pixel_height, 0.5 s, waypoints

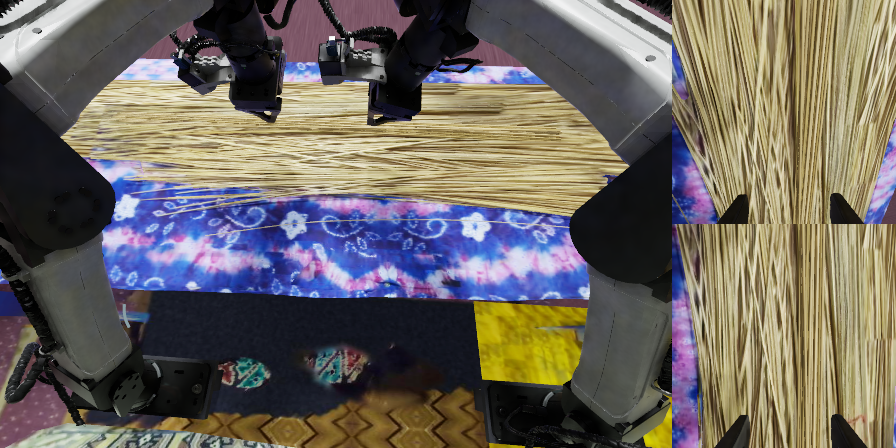R 50 389 390, -34 91 24, 8 -23 97, 48. L -120 391 403, 1 97 23, 7 -23 97, 47. Camera 542, -3 91 42, 100 3 0

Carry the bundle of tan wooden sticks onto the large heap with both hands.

done
